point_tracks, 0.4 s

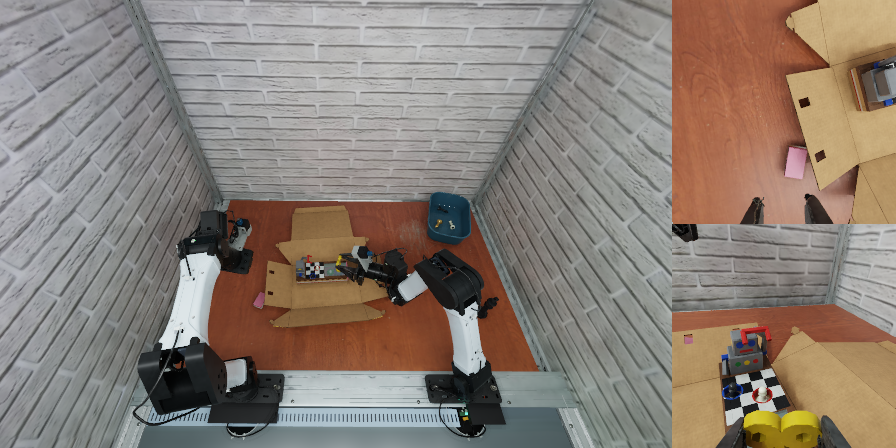R 18 130 926, -95 -23 23, 32 -76 56, 43. L -270 116 803, 6 25 97, 98 15 -10, 22. Camera 901, 1 -63 -78
0: (375.7, 271.5, 0.898)
1: (338.4, 269.9, 0.908)
2: (344.1, 254.5, 0.944)
10: (226.7, 257.5, 0.687)
11: (251.6, 264.1, 0.801)
12: (238.2, 261.8, 0.805)

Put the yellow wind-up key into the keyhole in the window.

0: (375.8, 269.3, 0.896)
1: (338.9, 267.3, 0.909)
2: (343.3, 254.9, 0.941)
10: (226.8, 257.5, 0.688)
11: (251.6, 264.2, 0.801)
12: (238.3, 261.9, 0.806)
